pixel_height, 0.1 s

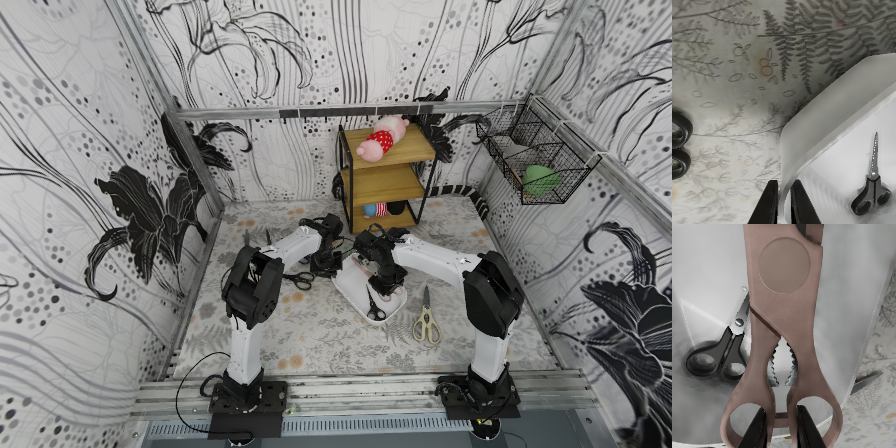R 143 780 392, 14 99 3, 76 -13 63, 21. L -34 808 461, 19 98 1, 98 -19 1, 8. Camera 874, -2 76 65, 100 3 0

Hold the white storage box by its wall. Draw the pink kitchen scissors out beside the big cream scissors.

R389287109503500503479 L331277062498500501492
